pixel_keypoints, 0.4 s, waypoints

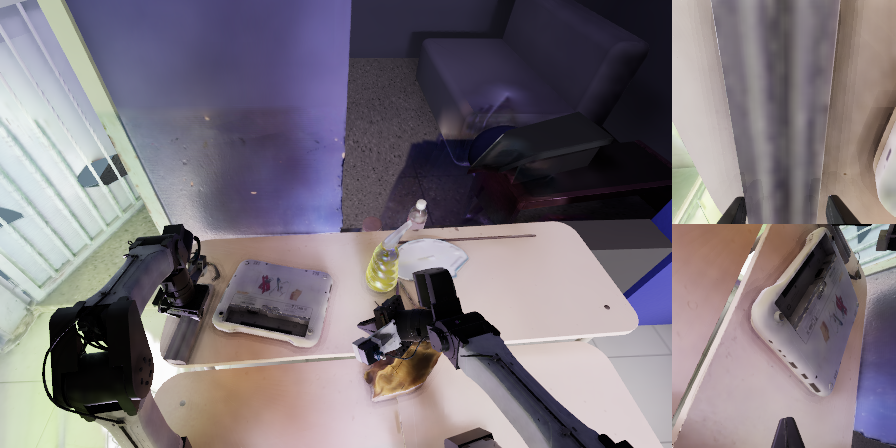R 58 212 730, -75 19 63, -30 -95 -8, 0. L -346 214 826, -10 68 73, 99 14 1, 46. Camera 800, 2 -68 -73

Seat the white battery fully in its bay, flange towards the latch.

R578650501529657500526644500 L345600512369642511344637510
